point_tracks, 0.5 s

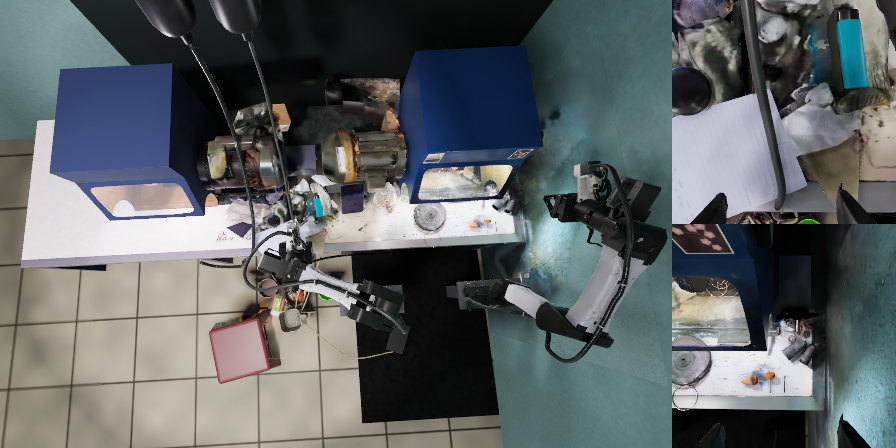R 590 -69 865, -4 -40 92, 100 -6 2, 59. L -127 59 1091, -1 -48 88, 100 -7 -2, 58. Camera 1190, 0 -18 -98
0: (593.9, 214.9, 0.755)
1: (544.5, 198.9, 0.864)
2: (573.9, 197.2, 0.866)
10: (294.4, 262.7, 0.985)
11: (309.7, 241.0, 1.090)
12: (286.4, 242.5, 1.092)

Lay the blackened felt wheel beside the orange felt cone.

0: (593.7, 214.9, 0.755)
1: (544.2, 199.0, 0.864)
2: (574.2, 197.2, 0.866)
10: (278.5, 262.2, 0.981)
11: (291.2, 236.8, 1.082)
12: (267.7, 241.0, 1.080)
